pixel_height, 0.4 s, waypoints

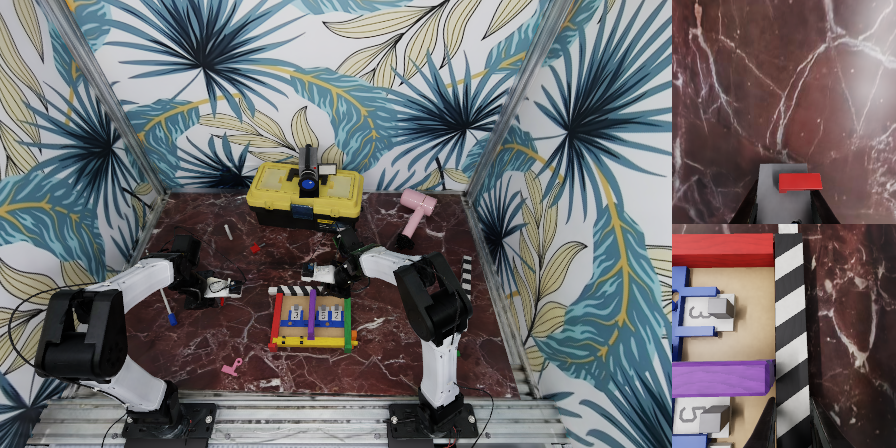R -21 869 439, -55 84 2, 1 -2 100, 22. L -325 858 400, 22 97 12, 3 12 -99, 30. Camera 898, 1 79 62, 100 -2 0

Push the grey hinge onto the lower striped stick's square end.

R324290029501500500488 L219294054509478459489
